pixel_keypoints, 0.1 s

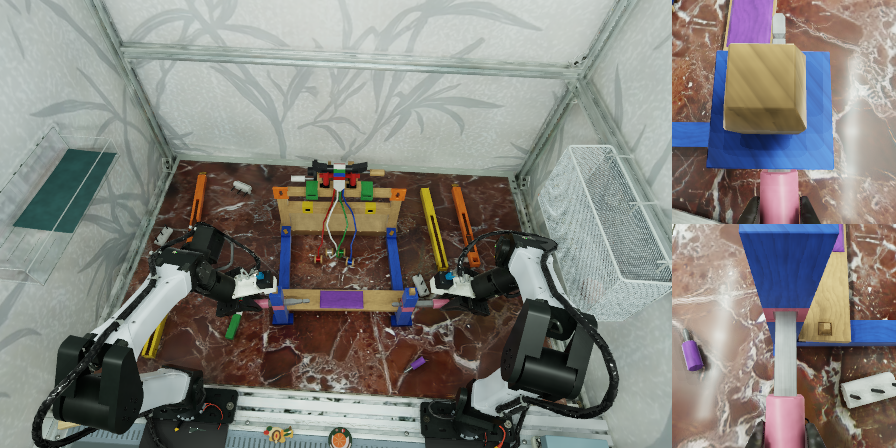R 251 183 915, -63 45 64, -1 -82 57, 20. L -182 184 912, 59 44 68, 5 82 -57, 21. Camera 967, 0 -57 -82

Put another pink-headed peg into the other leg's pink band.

R647590501604627504602607499 L381592500422628502423608498
